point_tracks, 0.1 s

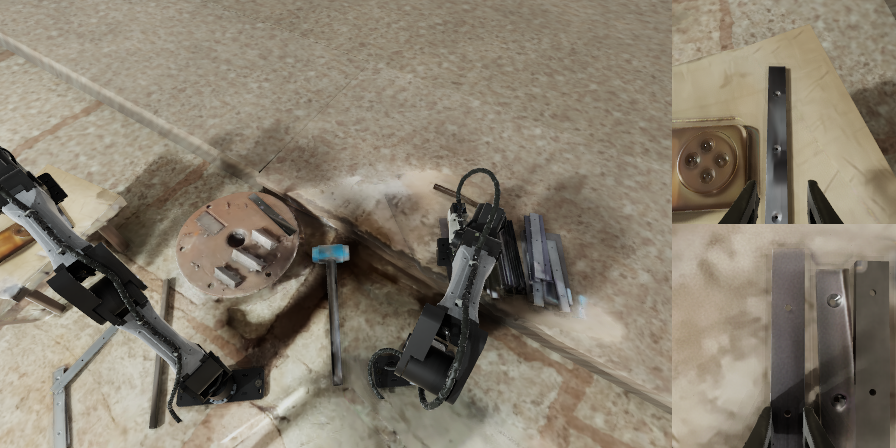R 285 71 932, 3 8 100, 100 1 -3, 21. L -680 -59 867, -47 -2 88, 72 -59 37, 32. Camera 940, -2 -55 -84
0: (465.1, 252.2, 0.813)
1: (441.6, 252.1, 0.933)
2: (457.9, 252.3, 0.932)
10: (30.2, 196.5, 0.760)
11: (54.9, 192.5, 0.876)
12: (32.3, 205.2, 0.857)

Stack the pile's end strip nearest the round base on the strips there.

0: (464.2, 253.3, 0.807)
1: (445.1, 252.4, 0.927)
2: (453.3, 252.4, 0.926)
10: (30.2, 196.4, 0.761)
11: (54.8, 192.6, 0.876)
12: (32.5, 205.1, 0.857)
